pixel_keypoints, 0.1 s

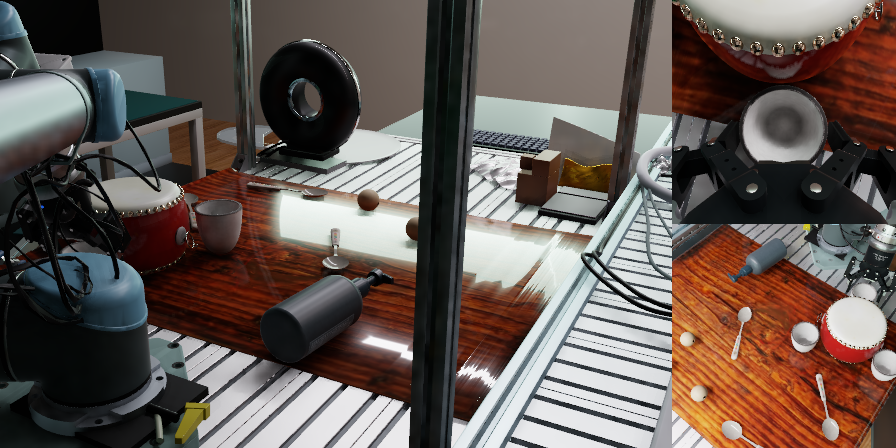R -348 59 1104, 9 73 68, 97 9 -23, 89. Camera 507, 0 -93 -37

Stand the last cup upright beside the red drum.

R228466499222554499290566499
